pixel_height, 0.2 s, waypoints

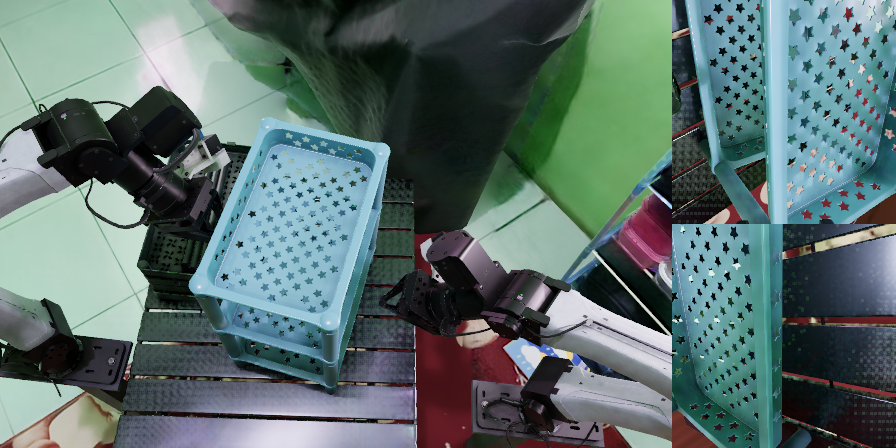R 97 861 319, -63 75 20, 72 66 -20, 41. L -165 722 375, 53 84 -16, 80 -55 -23, 31. Camera 984, 0 88 48, 100 0 0

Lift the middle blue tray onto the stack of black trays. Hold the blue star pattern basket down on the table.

R388309122499501505499 L216235262500500501499
